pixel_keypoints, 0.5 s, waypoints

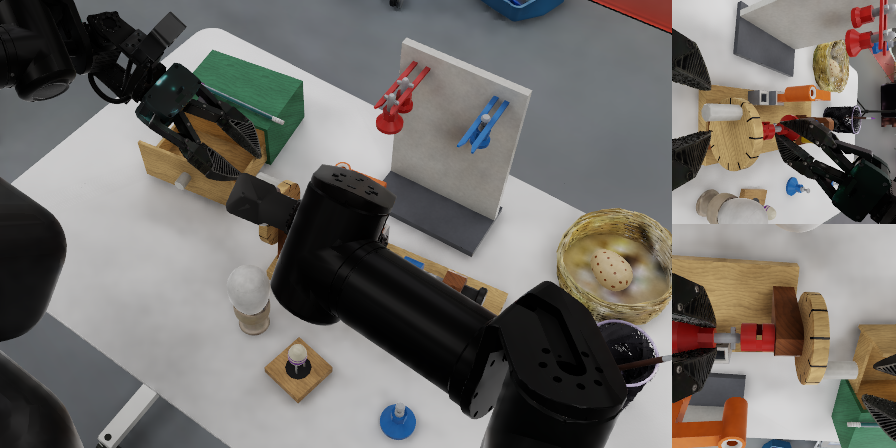R 10 20 1056, 3 3 100, 39 -92 2, 19. L -122 -81 1093, 75 63 20, -46 71 -53, 39. Camera 967, 0 -59 -81

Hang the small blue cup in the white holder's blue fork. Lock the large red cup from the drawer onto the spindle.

R499518503499530502505510502 L345328500401437499425390501
